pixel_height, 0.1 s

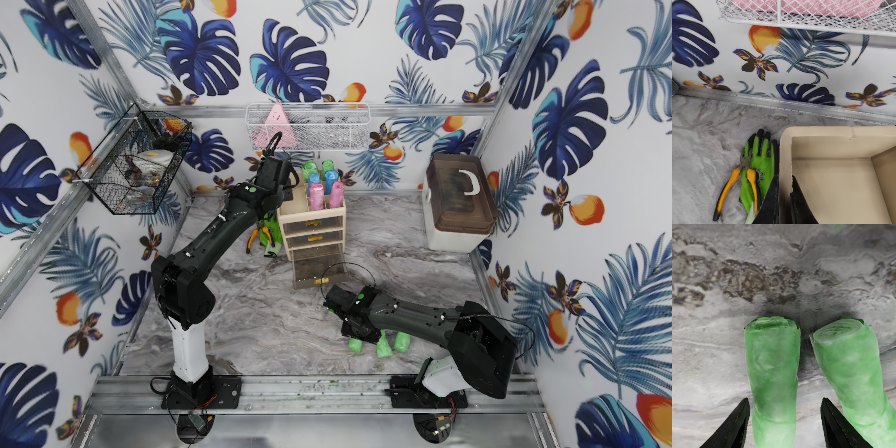R 71 844 267, 5 99 12, 96 -2 -26, 54. L -190 612 637, -15 57 81, 98 1 18, 8. Camera 886, 0 78 62, 100 0 0

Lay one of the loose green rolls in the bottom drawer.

R359332020502499501499 L276187274500500500492
